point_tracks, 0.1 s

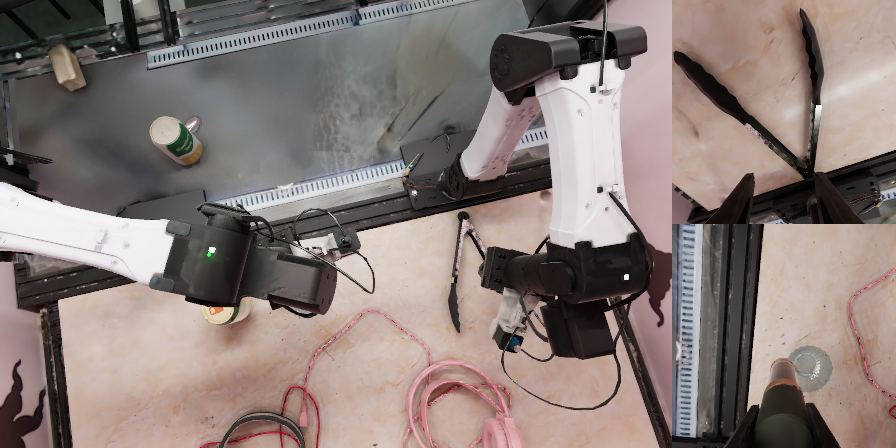R -51 66 586, 29 7 95, 34 93 -17, 33. L 281 91 634, -1 16 99, -97 -23 3, 44. Camera 761, 0 -16 -99
0: (269.7, 269.1, 0.472)
1: (298.9, 249.8, 0.591)
2: (309.5, 280.7, 0.582)
10: (534.8, 274.7, 0.516)
11: (479.1, 271.9, 0.635)
12: (515.2, 280.5, 0.633)

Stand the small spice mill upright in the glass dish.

0: (269.5, 288.1, 0.475)
1: (298.0, 264.3, 0.594)
2: (309.3, 291.6, 0.587)
10: (534.8, 274.7, 0.516)
11: (478.7, 271.8, 0.635)
12: (515.5, 280.6, 0.633)
